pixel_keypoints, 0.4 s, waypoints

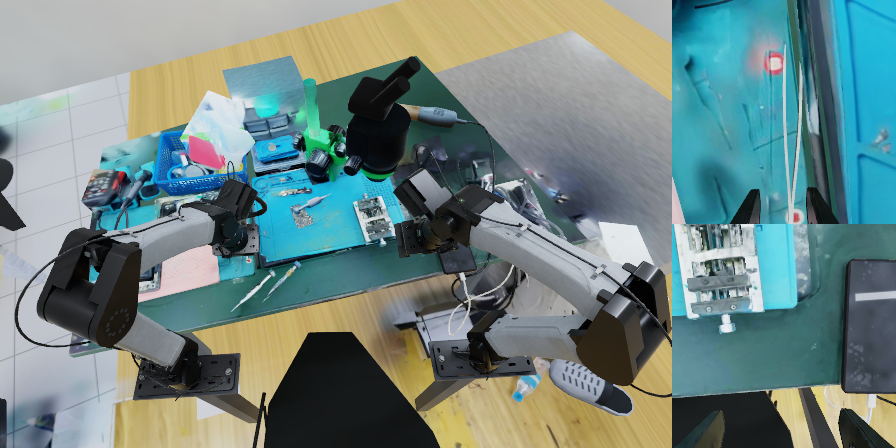R 175 38 813, -3 20 98, 99 -13 6, 70. L -223 55 925, -1 24 97, 100 -8 3, 29. Camera 837, -1 -54 -84

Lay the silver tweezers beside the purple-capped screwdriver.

R598511500560531500603523500 L398524515422537513399540513
